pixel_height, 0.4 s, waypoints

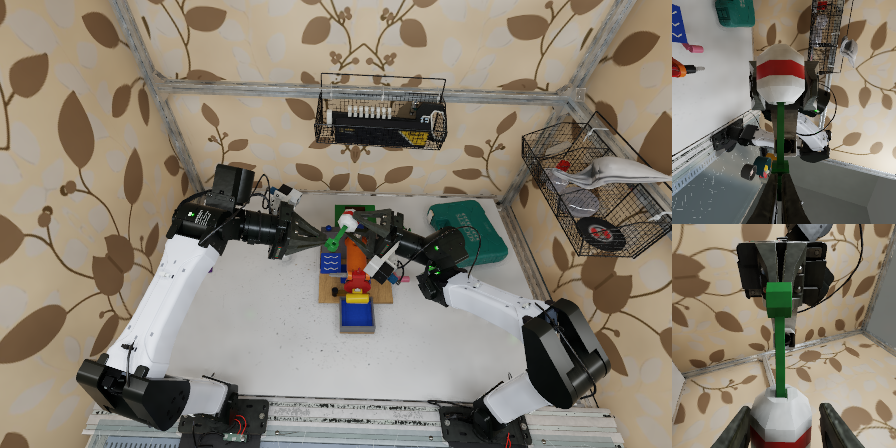R 44 515 428, -93 -31 20, 32 -95 3, 49. L -26 493 374, 94 32 5, 32 -95 2, 5. Camera 879, 1 77 64, 100 -1 0

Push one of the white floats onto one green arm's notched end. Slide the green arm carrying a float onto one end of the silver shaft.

R358225360500500500506 L319238385500500500495
